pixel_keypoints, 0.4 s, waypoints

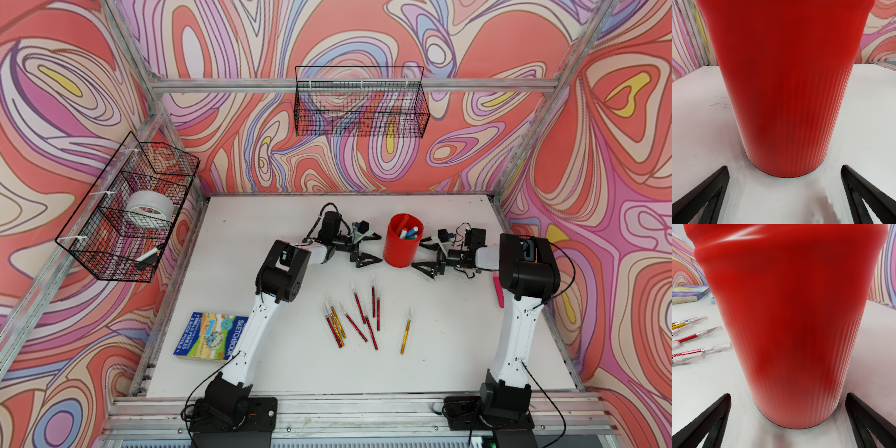R 267 98 1011, -95 -10 29, 27 -70 66, 92. L 140 83 1037, 99 16 7, -7 75 -66, 91. Camera 881, 0 -63 -77

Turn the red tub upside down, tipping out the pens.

R619547498579562492582519495 L508523492543554487543510493
